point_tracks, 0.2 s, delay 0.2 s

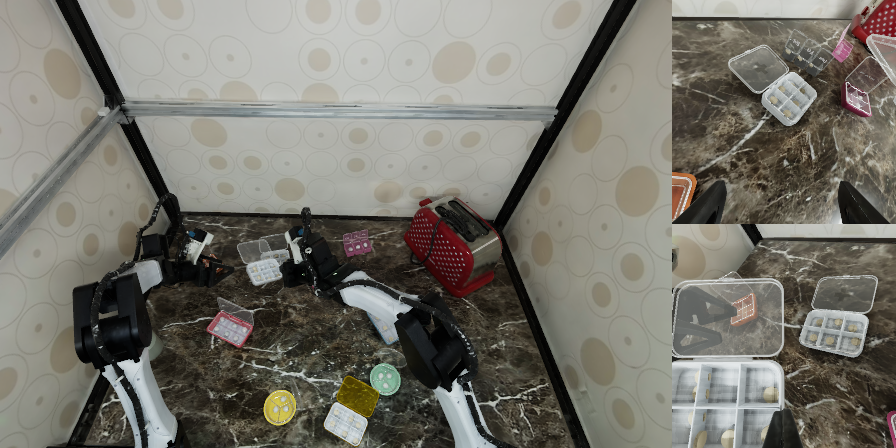R -142 120 930, -69 1 73, 72 -10 68, 2. L -323 122 982, 72 -3 69, 68 19 -71, 74. Camera 900, 1 -67 -74
0: (311.7, 272.8, 0.842)
1: (280.0, 269.2, 0.922)
2: (286.9, 267.7, 0.937)
10: (179.6, 272.1, 0.900)
11: (230.8, 271.5, 0.949)
12: (216.1, 262.4, 1.016)

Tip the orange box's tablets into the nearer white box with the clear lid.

0: (299.4, 274.6, 0.810)
1: (279.6, 266.2, 0.912)
2: (286.4, 263.3, 0.920)
10: (197.2, 268.9, 0.891)
11: (246.8, 260.4, 0.934)
12: (234.7, 255.0, 0.995)
